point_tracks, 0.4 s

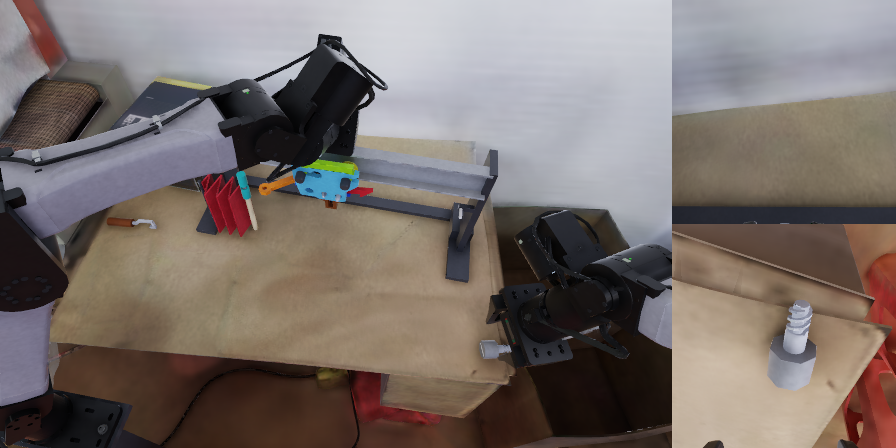R 244 168 612, -20 47 86, 16 88 -44, 50. L -7 -161 637, 18 -36 91, 98 18 -12, 24. Camera 673, 0 -58 -81
0: (553.6, 315.0, 0.509)
1: (493.0, 314.6, 0.628)
2: (509.0, 362.2, 0.597)
10: (313.5, 131.5, 0.528)
11: (345.2, 121.3, 0.635)
12: (317.4, 117.1, 0.640)

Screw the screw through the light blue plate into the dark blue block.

0: (555.6, 305.4, 0.535)
1: (496.7, 316.9, 0.649)
2: (510.0, 361.6, 0.609)
10: (315.1, 132.0, 0.525)
11: (342.1, 121.8, 0.634)
12: (322.8, 118.7, 0.637)
